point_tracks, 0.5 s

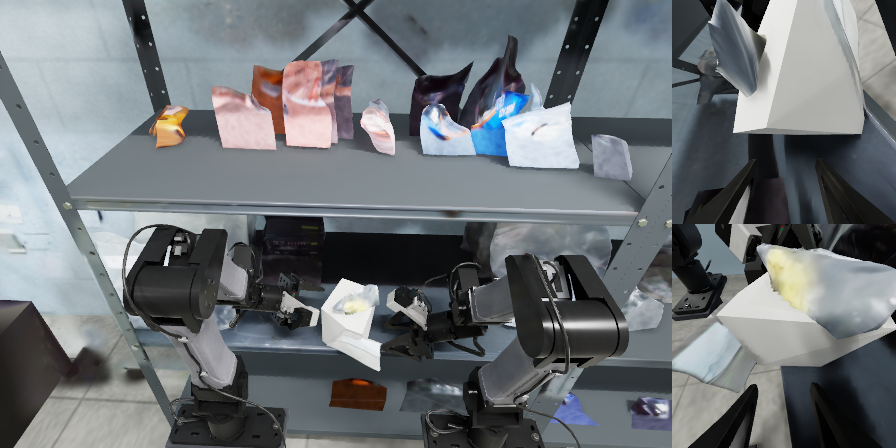R 112 236 829, -86 28 44, 21 -58 79, 55. L -45 178 882, 86 19 48, -24 97 6, 61. Camera 727, 0 -81 -58
0: (444.1, 326.1, 0.777)
1: (386.8, 350.0, 0.799)
2: (390.6, 321.5, 0.859)
10: (265.7, 297.7, 0.825)
11: (311.6, 320.2, 0.884)
12: (320.2, 285.7, 0.880)

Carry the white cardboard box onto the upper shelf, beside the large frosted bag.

0: (432.4, 323.3, 0.780)
1: (375.0, 343.8, 0.808)
2: (381.5, 316.3, 0.865)
10: (270.3, 302.6, 0.823)
11: (316.9, 326.7, 0.876)
12: (326.1, 291.8, 0.872)
